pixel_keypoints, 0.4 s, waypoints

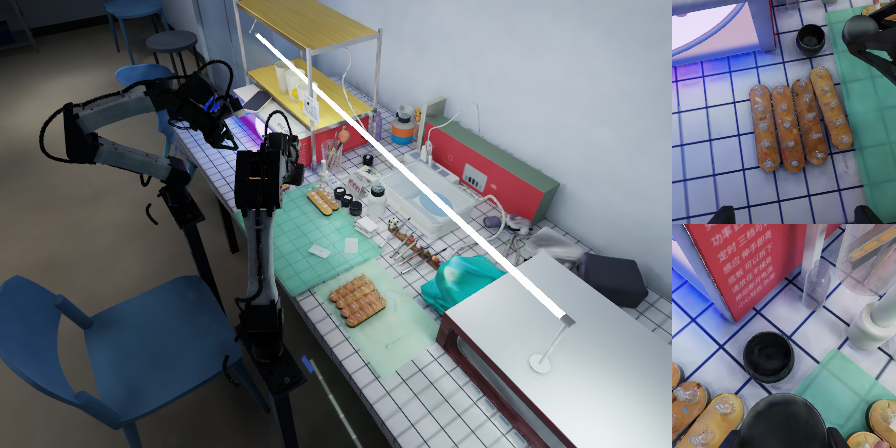R -133 -157 1350, 18 -3 98, 97 17 -18, 38. L -315 -250 1280, 57 39 72, 39 64 -66, 55. Camera 907, -1 -72 -70

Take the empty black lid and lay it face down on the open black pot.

R447419507452422506466426507 L366344500400389498394368502
